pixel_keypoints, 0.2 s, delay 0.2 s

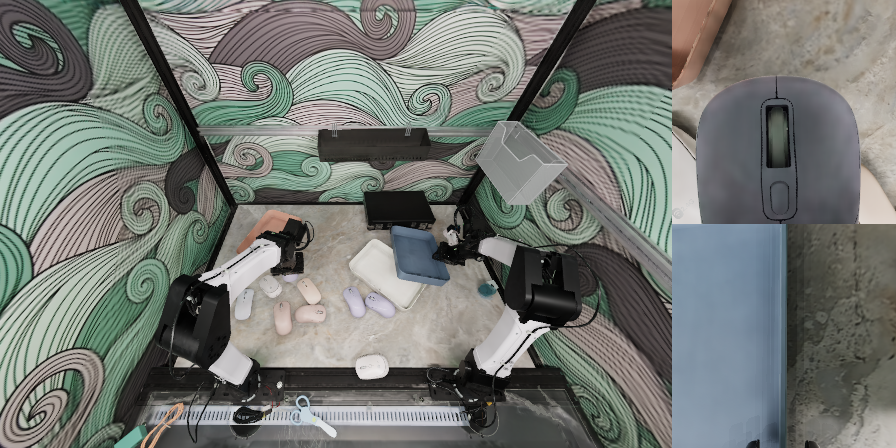R 399 131 873, -26 30 92, 93 33 16, 21. L -162 157 777, -10 42 90, 99 -4 13, 56. Camera 796, 0 -65 -76

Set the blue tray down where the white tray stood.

R624541501598548502603551498 L440527541456541534438542545
